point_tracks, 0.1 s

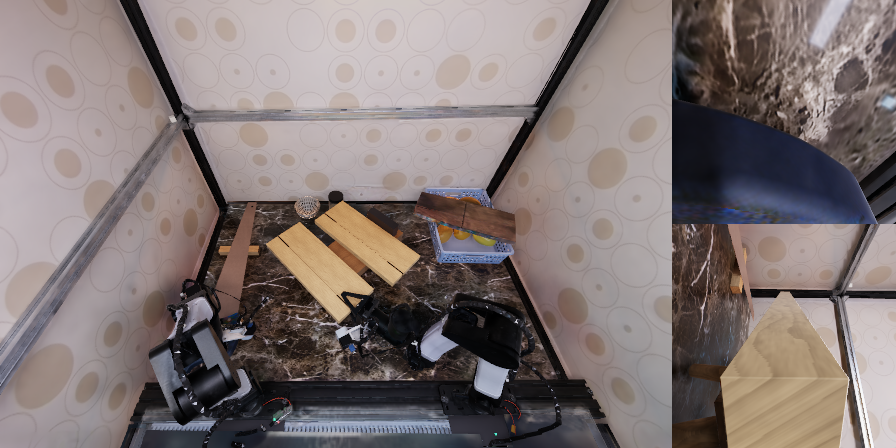R 29 214 805, -78 -48 40, 0 -64 -77, 19. L -350 378 816, -11 78 62, 41 60 -68, 28. Camera 891, -1 -65 -76
0: (381.1, 323.5, 0.757)
1: (345.7, 300.7, 0.820)
2: (346.1, 294.9, 0.790)
10: (210.2, 330.5, 0.742)
11: (217.9, 360.3, 0.800)
12: (216.0, 345.2, 0.832)

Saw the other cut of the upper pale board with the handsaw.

0: (381.1, 323.6, 0.758)
1: (345.9, 300.0, 0.815)
2: (345.9, 296.9, 0.800)
10: (209.9, 329.8, 0.741)
11: (217.2, 355.4, 0.808)
12: (216.4, 349.2, 0.822)
